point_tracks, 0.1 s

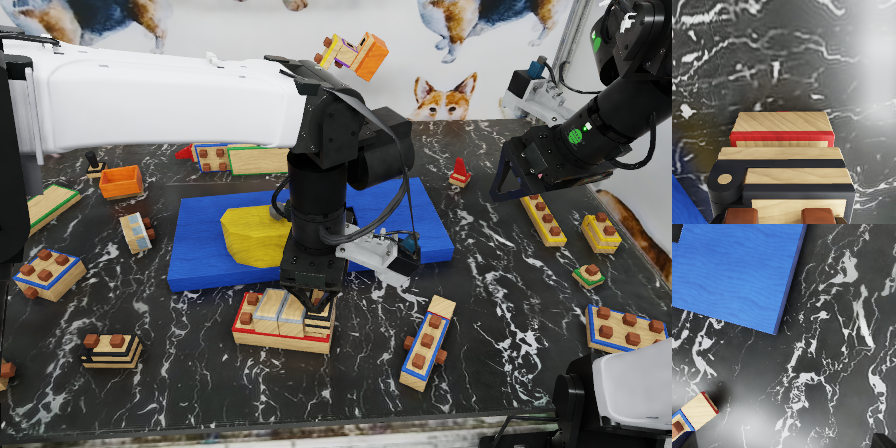R 236 -45 542, -30 43 85, 90 -17 41, 79. L -20 81 530, -1 76 65, -14 65 -75, 45. Camera 505, 0 -74 -67
0: (602.0, 129.2, 0.440)
1: (493.8, 193.6, 0.522)
2: (550.3, 182.8, 0.562)
10: (318.5, 214.8, 0.451)
11: (314.9, 310.9, 0.505)
12: (324.0, 270.6, 0.554)

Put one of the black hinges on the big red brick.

0: (602.0, 129.2, 0.440)
1: (493.5, 193.6, 0.522)
2: (550.6, 182.7, 0.562)
10: (318.6, 219.7, 0.455)
11: (317.7, 299.8, 0.526)
12: (320.6, 287.4, 0.541)
